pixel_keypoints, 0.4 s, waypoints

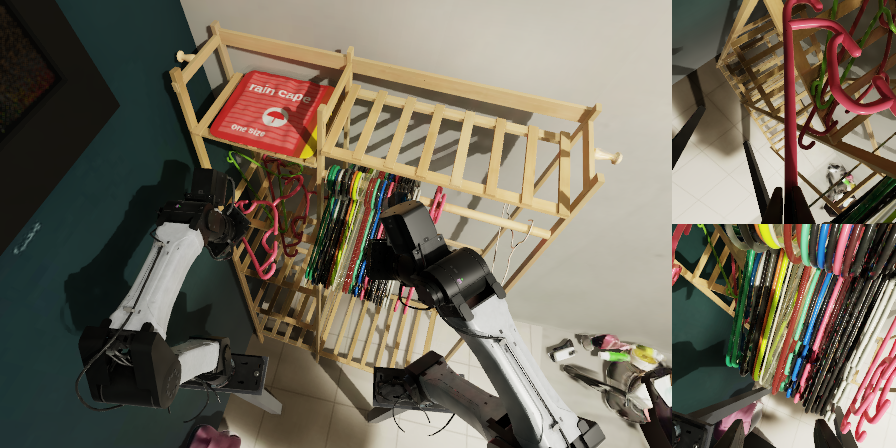R 82 57 696, -27 -6 96, 96 6 27, 43. L -228 24 855, 10 14 98, 70 -72 3, 8. Camera 921, 1 -51 -86

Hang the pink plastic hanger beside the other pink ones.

R550542428488559391520553429 L379551412412572411405582410
